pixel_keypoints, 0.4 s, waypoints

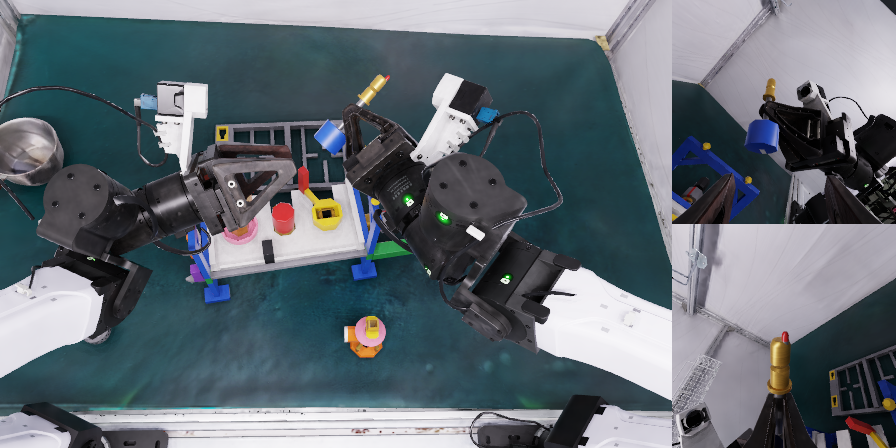R 21 -114 534, -46 -78 42, 45 20 87, 7. L -58 -65 524, 93 -37 4, 17 35 -92, 62. Camera 724, 5 -44 -90

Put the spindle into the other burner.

R580476481513338474520349464 L339470499449424495443396504
